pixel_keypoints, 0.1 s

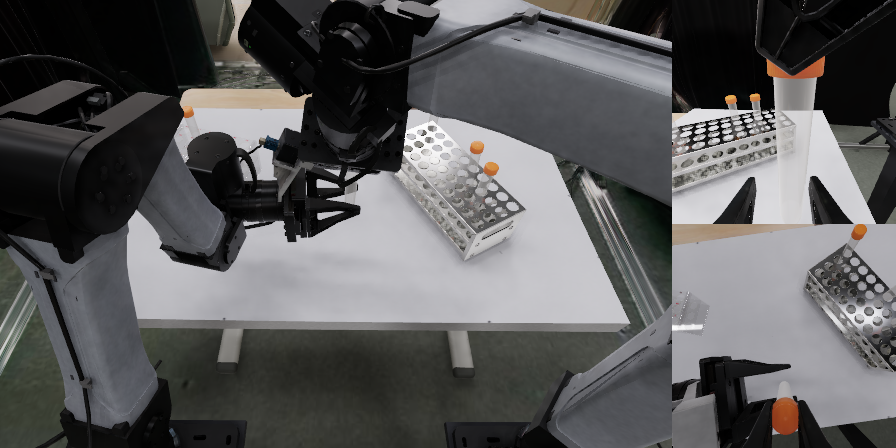R 21 -85 482, 5 4 100, 99 13 -5, 20. L 20 -35 560, 100 -3 5, 5 80 -59, 40. Camera 567, 1 -59 -81

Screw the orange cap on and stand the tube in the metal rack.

R519351500508392499531396500 L416476506503505502502453511
